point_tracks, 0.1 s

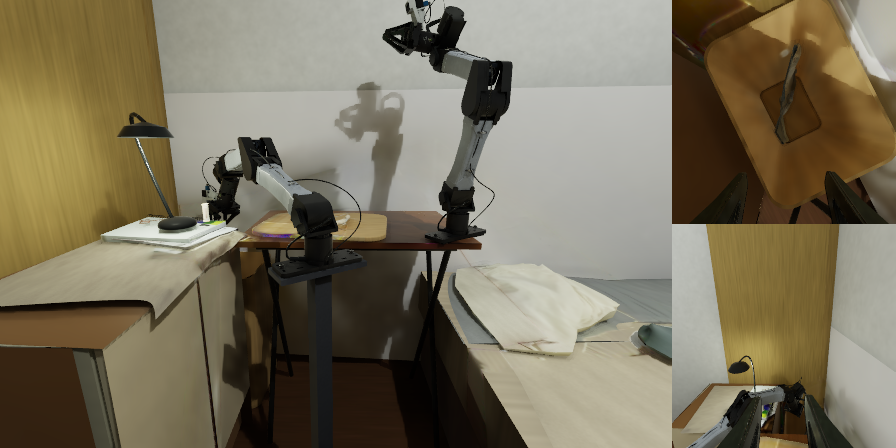R 158 -581 954, -99 -16 -6, -2 -24 97, 34. L -439 -2 1165, -38 82 43, 52 -20 83, 60. Camera 262, 0 -97 -24
0: (425.2, 42.5, 0.961)
1: (389.0, 31.9, 0.928)
2: (385.9, 38.1, 0.980)
10: (226.5, 196.1, 1.113)
11: (227.8, 221.3, 1.199)
12: (210.1, 225.6, 1.132)

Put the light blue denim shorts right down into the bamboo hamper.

0: (425.2, 42.4, 0.961)
1: (389.1, 31.8, 0.927)
2: (385.9, 38.1, 0.980)
10: (226.6, 196.7, 1.114)
11: (228.0, 222.0, 1.198)
12: (210.3, 226.3, 1.132)
